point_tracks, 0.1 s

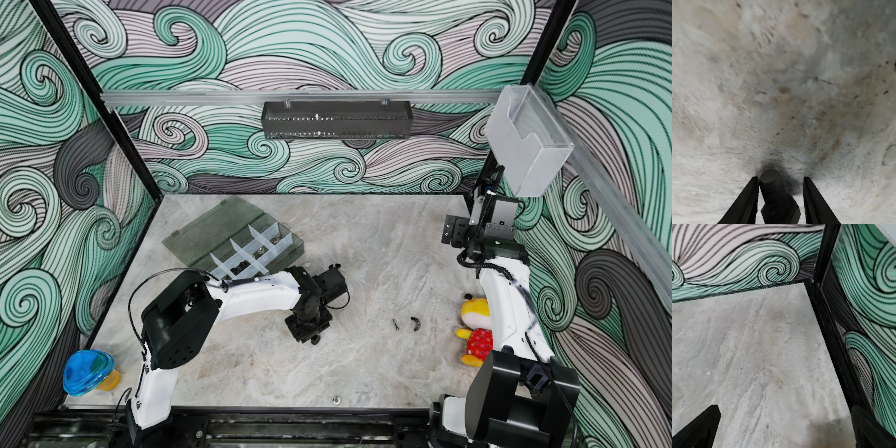R 325 12 799, 16 -17 97, 98 16 -14, 92. L -65 287 869, 3 65 76, 83 -44 35, 32. Camera 866, -1 -64 -76
0: (483.8, 239.6, 0.683)
1: (446.6, 225.4, 0.807)
2: (494.3, 232.6, 0.792)
10: (307.0, 312.9, 0.777)
11: (319.6, 327.6, 0.878)
12: (302.8, 338.5, 0.860)

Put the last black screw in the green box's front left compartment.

0: (483.7, 239.6, 0.683)
1: (446.6, 225.4, 0.807)
2: (494.3, 232.6, 0.792)
10: (306.7, 314.0, 0.778)
11: (318.3, 328.7, 0.878)
12: (301.9, 339.4, 0.860)
